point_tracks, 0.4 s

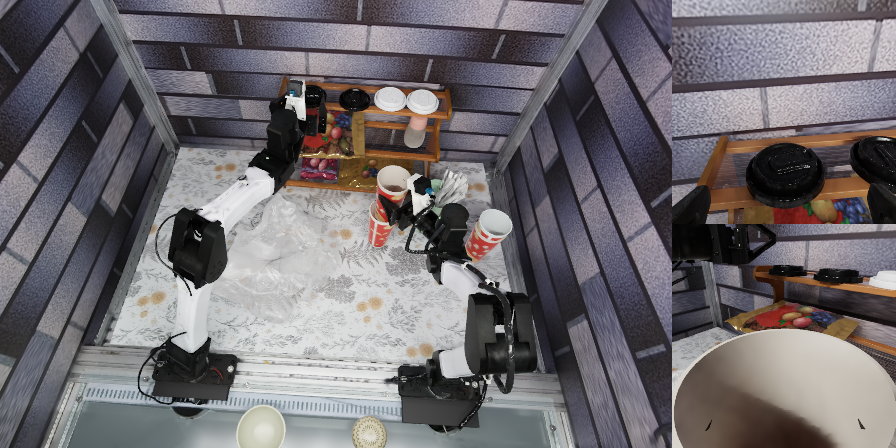R 149 -83 929, -60 -67 43, 80 -51 32, 78. L -82 -319 946, 18 -85 50, 98 17 -6, 94. Camera 1002, 2 -53 -85
0: (428.3, 223.2, 0.878)
1: (380.1, 200.9, 0.913)
2: (408.8, 182.3, 0.944)
10: (293.3, 134.4, 0.886)
11: (325.9, 104.0, 0.942)
12: (282.6, 97.4, 0.949)

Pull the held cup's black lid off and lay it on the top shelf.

0: (422.6, 233.7, 0.917)
1: (377.0, 211.4, 0.952)
2: (404.1, 194.0, 0.984)
10: (290.5, 132.9, 0.870)
11: (323.9, 100.6, 0.922)
12: (279.5, 94.2, 0.930)
